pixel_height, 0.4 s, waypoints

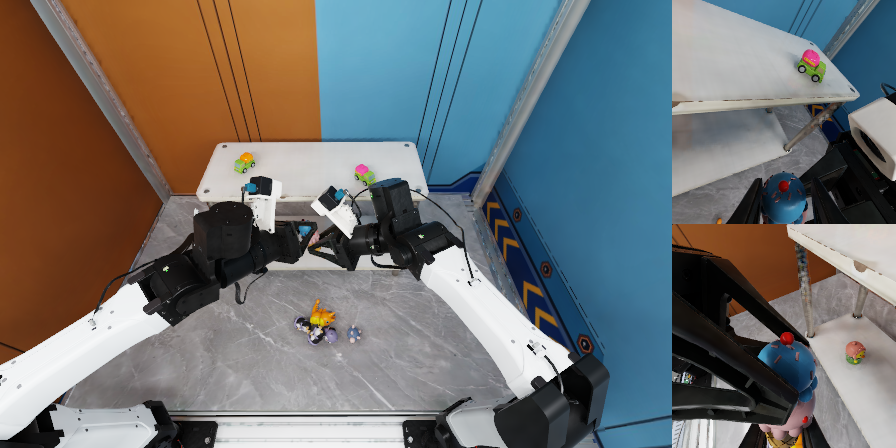R -44 490 353, -88 43 19, 31 21 93, 24. L -63 447 366, 61 34 72, 77 -47 -43, 36. Camera 796, 0 77 64, 100 1 0

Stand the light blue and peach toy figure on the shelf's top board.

R316246306500499500490 L305228350500500500481
